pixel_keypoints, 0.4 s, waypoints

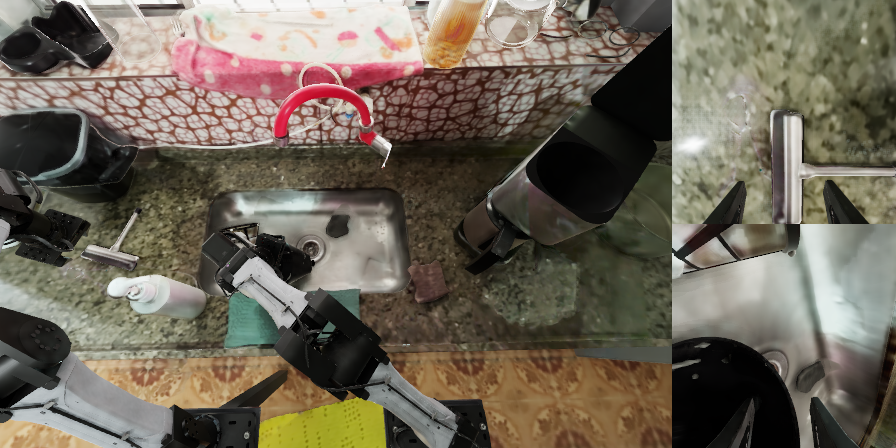R -157 59 736, 21 -26 94, 33 -89 -31, 43. L -604 50 616, -33 30 89, 24 -89 39, 57. Camera 679, 1 -39 -92

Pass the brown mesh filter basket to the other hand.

R422554492442534485444525503 L206511500252508502229558498
